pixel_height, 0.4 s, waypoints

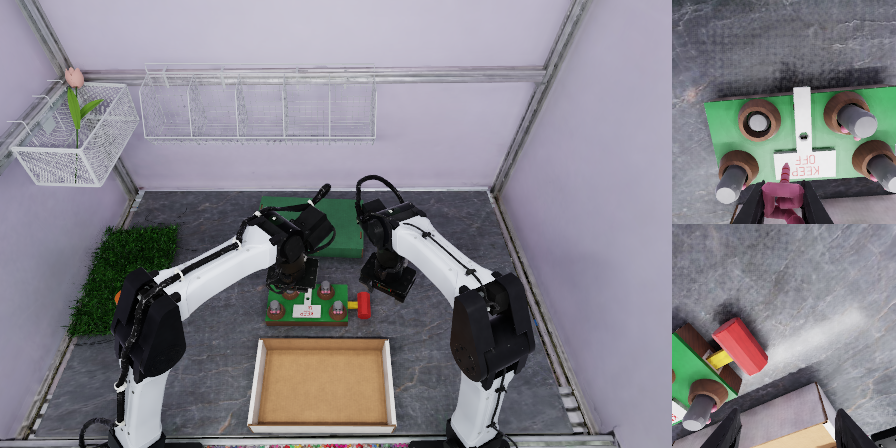R 112 755 437, 2 100 -1, 86 -2 -51, 59. L -88 755 460, 1 98 21, 99 1 -10, 22. Camera 864, 0 76 65, 100 0 0

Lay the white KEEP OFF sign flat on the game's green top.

R385295119499501502499 L302287098499497504489
